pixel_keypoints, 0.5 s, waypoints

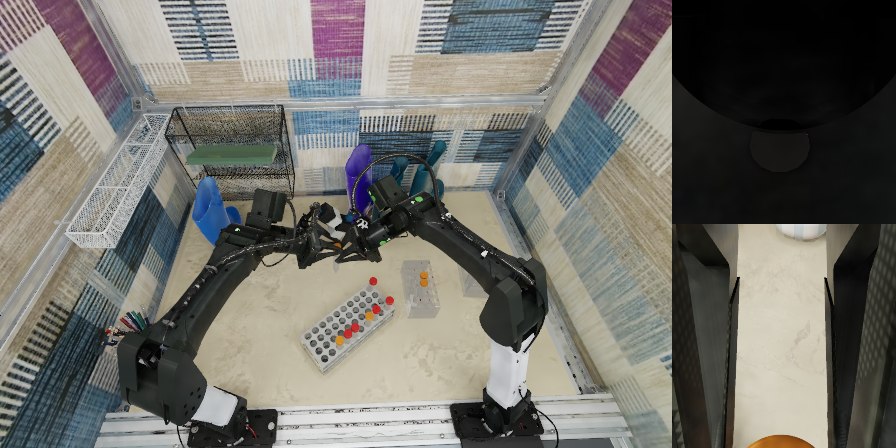R 8 78 771, -80 51 32, -22 -75 63, 15. L 0 51 734, 87 14 48, 23 75 -63, 20. Camera 887, -1 -63 -78

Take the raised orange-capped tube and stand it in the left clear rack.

R550511498509554502507540496 L443525486496548480491521493
